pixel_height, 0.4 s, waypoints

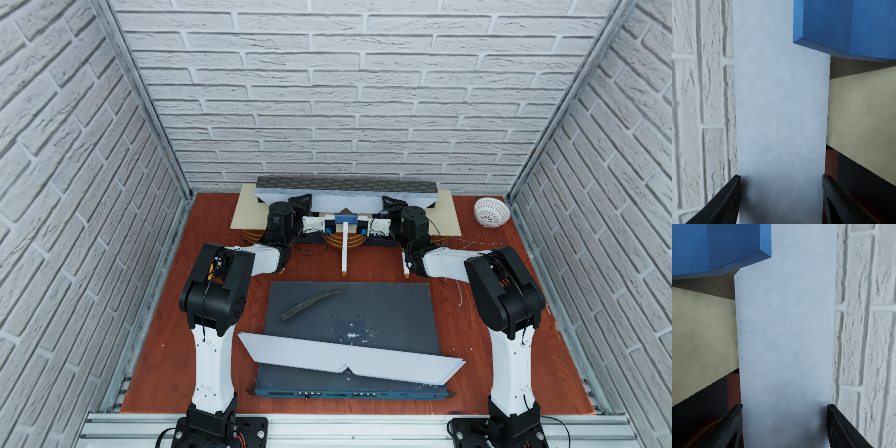R 152 752 674, -28 24 93, 1 -97 25, 59. L -72 752 681, 35 24 91, 0 97 -26, 59. Camera 890, 1 78 63, 100 -1 0

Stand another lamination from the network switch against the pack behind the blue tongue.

R385208139500500499530 L308206138501500502529
